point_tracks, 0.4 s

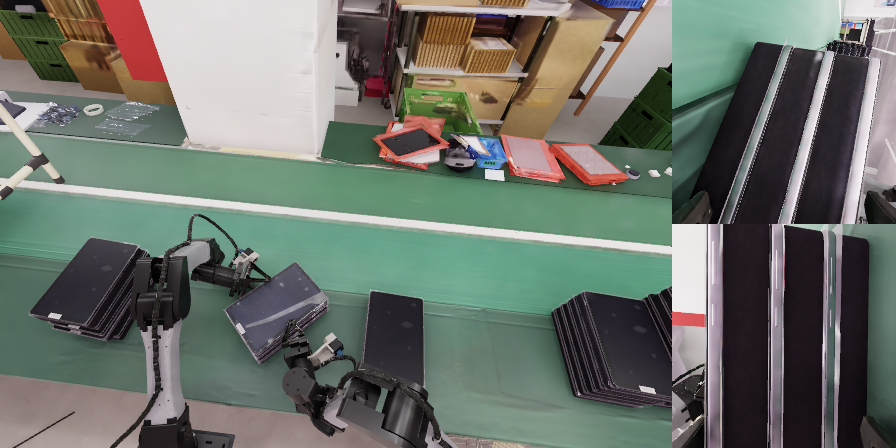R -110 298 846, -25 -63 74, 14 73 67, 90. L -216 186 922, 94 29 20, 34 -63 -69, 91. Camera 890, 3 -66 -75
0: (303.2, 376.4, 0.758)
1: (290.9, 322.6, 0.810)
2: (300.1, 342.6, 0.883)
10: (222.8, 276.2, 0.898)
11: (267.0, 277.0, 0.883)
12: (260.2, 295.4, 0.960)

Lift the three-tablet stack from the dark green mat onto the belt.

0: (304.8, 378.8, 0.749)
1: (292.0, 324.1, 0.797)
2: (299.7, 343.8, 0.872)
10: (221.8, 274.4, 0.903)
11: (265.5, 274.1, 0.887)
12: (259.5, 293.4, 0.963)
